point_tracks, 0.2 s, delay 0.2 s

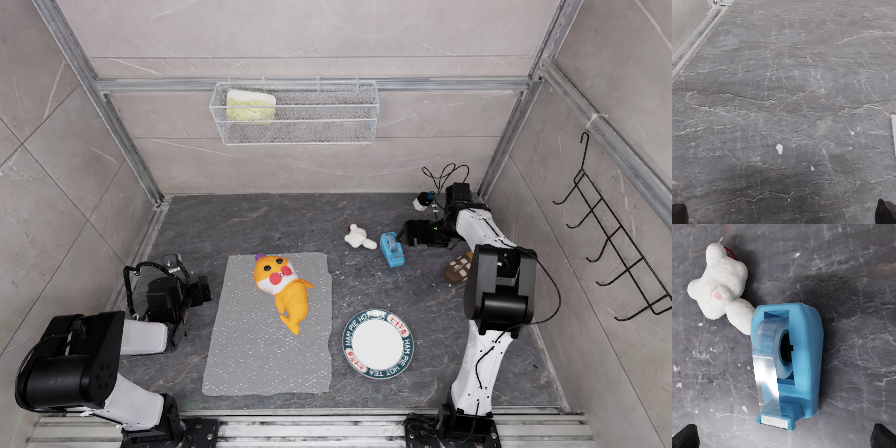R 217 44 980, -48 24 84, 87 7 48, 87. L -414 158 939, -23 -33 92, 97 -16 19, 94. Camera 881, 0 -65 -76
0: (442.8, 229.6, 0.879)
1: (397.0, 238.4, 0.954)
2: (425.5, 240.0, 1.005)
10: (176.8, 305.3, 0.829)
11: (207.0, 277.5, 0.949)
12: (163.2, 285.3, 0.928)

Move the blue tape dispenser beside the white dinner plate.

0: (431.6, 230.1, 0.902)
1: (387.9, 238.0, 0.979)
2: (416.4, 240.1, 1.029)
